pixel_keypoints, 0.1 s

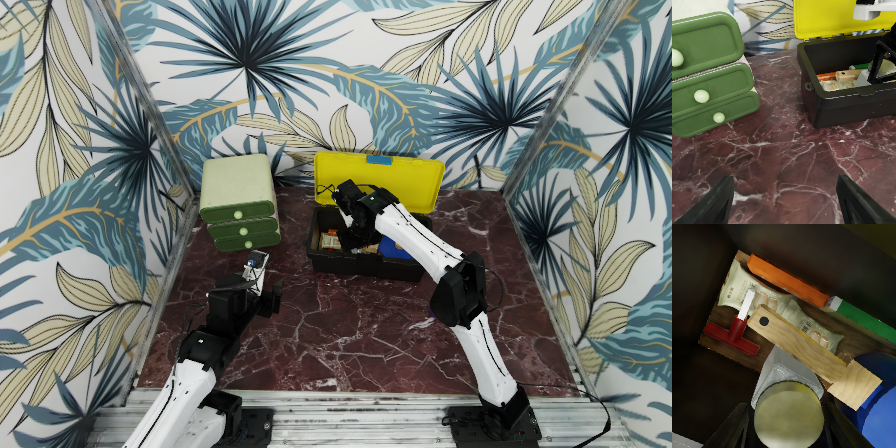R 56 59 936, -9 39 91, 93 -30 22, 54. L -170 135 800, 21 -36 91, 96 24 -13, 72. Camera 904, 1 -61 -79

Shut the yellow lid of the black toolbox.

R528503484509532487531522486 L407627500449592499412575501
